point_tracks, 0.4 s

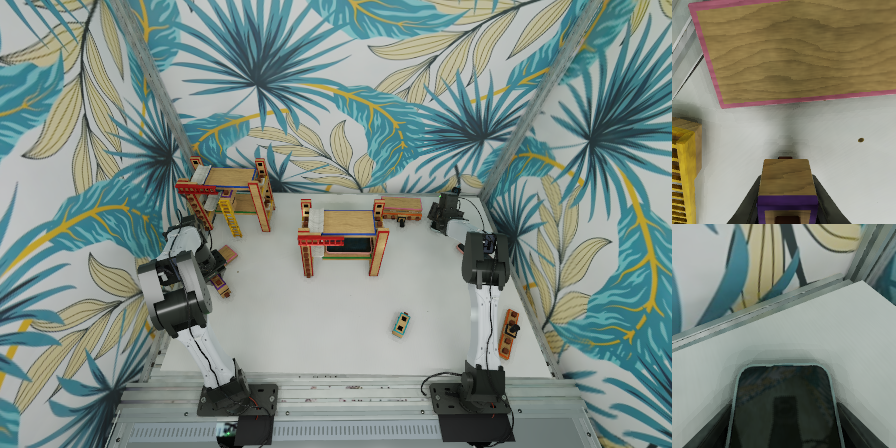R 446 -47 1176, 36 -21 91, 89 36 -27, 74. L -389 177 929, -2 63 78, 70 -55 46, 31. Camera 896, 2 -62 -78
0: (445.1, 218.0, 1.067)
1: (434.1, 208.5, 1.189)
2: (457.1, 216.5, 1.163)
10: (202.5, 259.1, 0.836)
11: (222.2, 274.1, 0.941)
12: (208.0, 284.1, 0.918)

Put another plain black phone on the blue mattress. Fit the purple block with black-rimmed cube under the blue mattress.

0: (446.5, 211.8, 1.040)
1: (438.8, 205.2, 1.157)
2: (452.3, 209.1, 1.144)
10: (200.8, 249.1, 0.799)
11: (222.7, 265.3, 0.901)
12: (217.3, 269.6, 0.895)
